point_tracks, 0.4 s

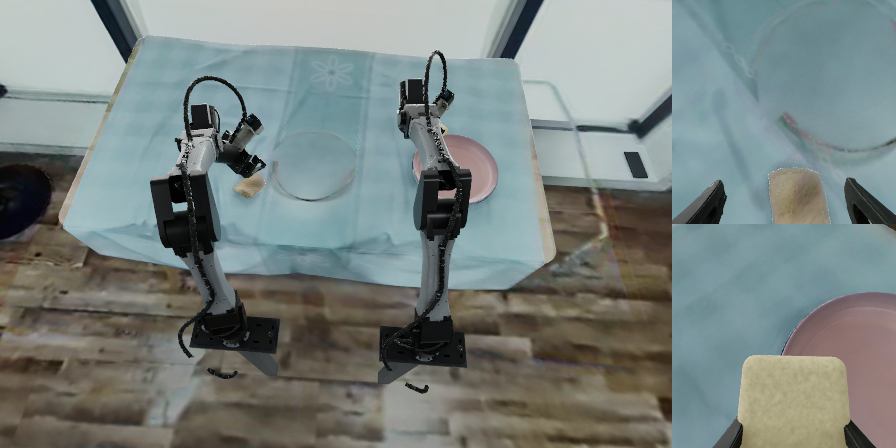R 268 -262 1118, 48 -8 88, 68 67 -31, 54. L -233 -187 1087, 42 -6 91, 71 65 -28, 84. Camera 986, 2 -46 -89
0: (417.4, 126.2, 1.013)
1: (420.2, 124.5, 1.130)
2: (439.8, 139.9, 1.107)
10: (222.4, 151.8, 0.978)
11: (264.2, 167.8, 1.072)
12: (239.9, 145.4, 1.101)

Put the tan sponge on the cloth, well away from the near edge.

0: (409.6, 127.3, 1.031)
1: (406.0, 122.0, 1.147)
2: (427.7, 131.8, 1.133)
10: (205.0, 171.2, 0.964)
11: (250.3, 187.5, 1.054)
12: (225.0, 161.9, 1.089)
